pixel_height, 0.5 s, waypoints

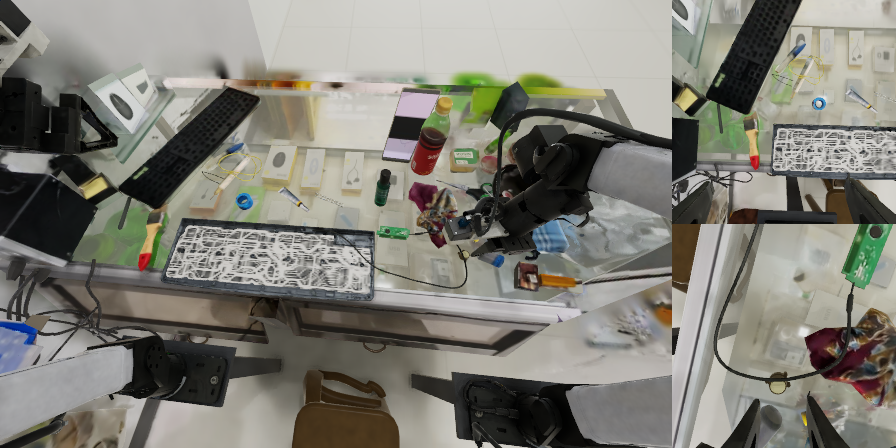R 244 501 204, -32 95 -4, -19 -2 98, 31. L -347 246 255, 2 88 47, 100 2 -8, 92. Camera 555, -4 89 45, 100 4 0

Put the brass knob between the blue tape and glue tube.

R467253019496502499499 L071138308500500500500
